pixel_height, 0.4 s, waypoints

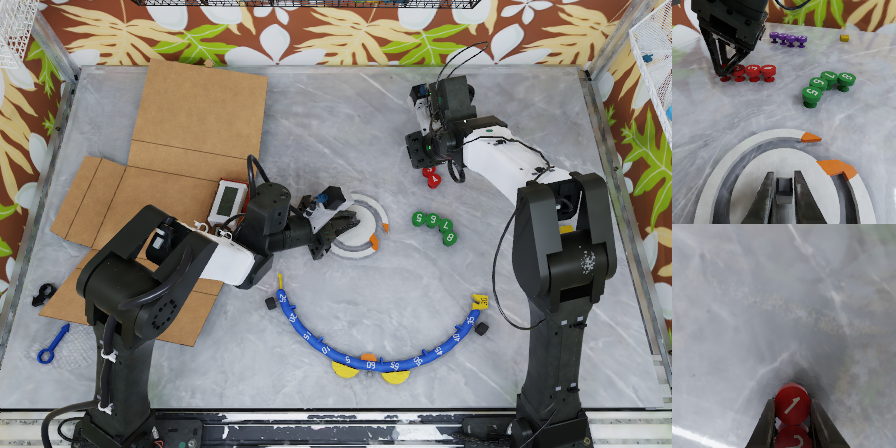R 172 826 539, -17 86 48, 94 0 33, 25. L 32 817 378, 87 34 35, 37 1 -93, 11. Camera 854, 0 91 41, 100 0 0

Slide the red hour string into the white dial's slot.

R423144047500500500475 L352220038500500500489
